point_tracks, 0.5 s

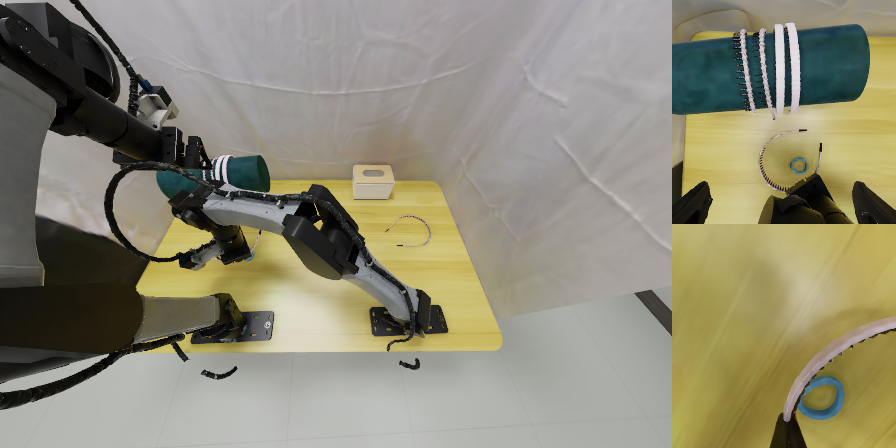R -282 100 547, -18 61 77, -52 -72 45, 2. L -324 -125 403, -4 10 99, 100 -3 5, 93. Camera 569, 1 -55 -83
0: (228.3, 235.1, 0.454)
1: (240.2, 261.5, 0.542)
2: (238.0, 255.5, 0.552)
10: (124.4, 133.2, 0.283)
11: (211.9, 165.3, 0.405)
12: (157.1, 165.9, 0.400)

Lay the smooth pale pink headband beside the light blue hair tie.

0: (229.2, 235.1, 0.448)
1: (242.3, 262.1, 0.536)
2: (240.4, 256.5, 0.545)
